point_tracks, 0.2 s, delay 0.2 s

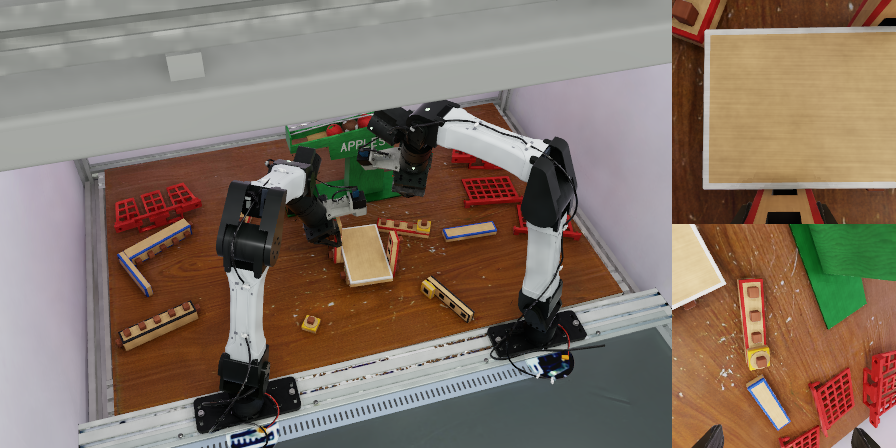R 158 -98 1386, 2 30 95, 19 -94 30, 71. L -1 30 1444, 47 52 71, 19 73 -66, 31. Camera 1164, 1 -67 -74
0: (414.8, 155.9, 1.272)
1: (406.3, 198.1, 1.373)
2: (412.8, 159.4, 1.399)
10: (308.5, 208.7, 1.358)
11: (337.8, 246.0, 1.427)
12: (333.3, 229.1, 1.461)

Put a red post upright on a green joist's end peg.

0: (402.3, 156.8, 1.353)
1: (397.3, 203.4, 1.440)
2: (408.4, 169.6, 1.478)
10: (304.7, 204.8, 1.367)
11: (333.6, 237.9, 1.442)
12: (332.5, 231.2, 1.455)
